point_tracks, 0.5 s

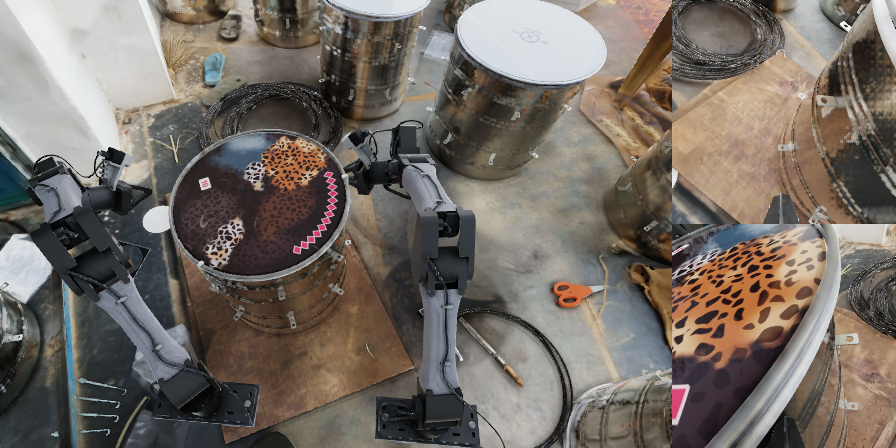R 9 -123 1001, -88 0 47, 37 -60 71, 0. L -474 -80 992, 57 -20 80, 81 32 -49, 0. Camera 1221, 3 -53 -85
0: (384.5, 172.3, 0.946)
1: (338.2, 177.3, 0.994)
2: (341.1, 173.3, 1.009)
10: (95.9, 199.1, 0.896)
11: (148.7, 193.2, 0.987)
12: (144.1, 190.9, 0.997)

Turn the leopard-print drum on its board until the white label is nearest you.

0: (387.0, 174.9, 0.967)
1: (341.8, 181.0, 1.016)
2: (344.5, 177.1, 1.031)
10: (111.1, 196.8, 0.905)
11: (165.0, 194.8, 0.987)
12: (161.4, 191.7, 0.998)
